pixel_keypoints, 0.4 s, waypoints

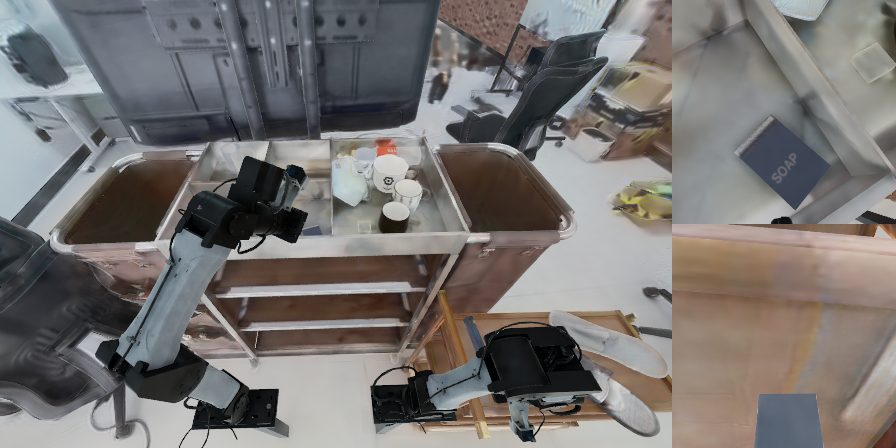R 462 463 776, 5 42 90, -99 11 0, 14. L -87 -6 622, 35 3 94, 87 35 -34, 0. Camera 958, -2 -66 -75

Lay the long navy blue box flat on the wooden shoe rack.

R672747530651739526645740525 L433493502466499501459494501
